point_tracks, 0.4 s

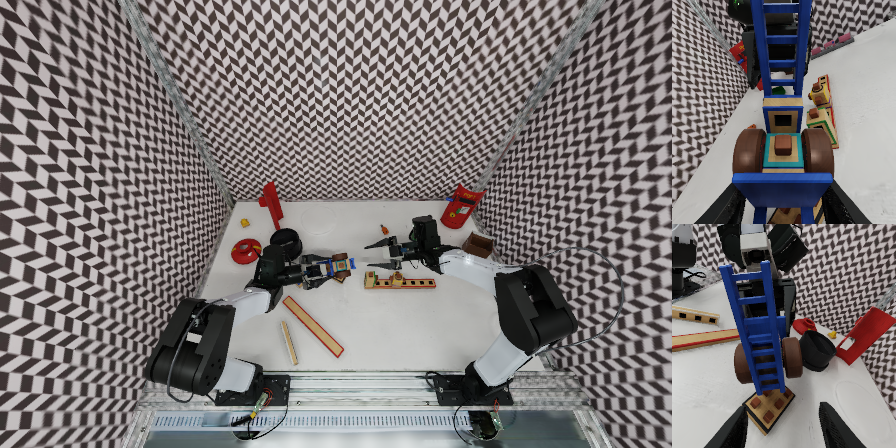R 106 102 726, -98 15 14, -12 -97 21, 52. L -20 138 726, 94 -11 33, 17 97 -17, 52. Camera 797, -1 -63 -78
0: (408.3, 251.3, 0.708)
1: (371.2, 267.7, 0.718)
2: (367.8, 245.0, 0.733)
10: (291.6, 274.5, 0.687)
11: (331.5, 279.2, 0.720)
12: (327.7, 256.3, 0.732)

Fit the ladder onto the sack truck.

0: (417.4, 247.7, 0.670)
1: (376.3, 260.0, 0.700)
2: (376.8, 237.5, 0.728)
10: (302.9, 275.1, 0.651)
11: (342.4, 280.3, 0.688)
12: (341.9, 269.8, 0.698)
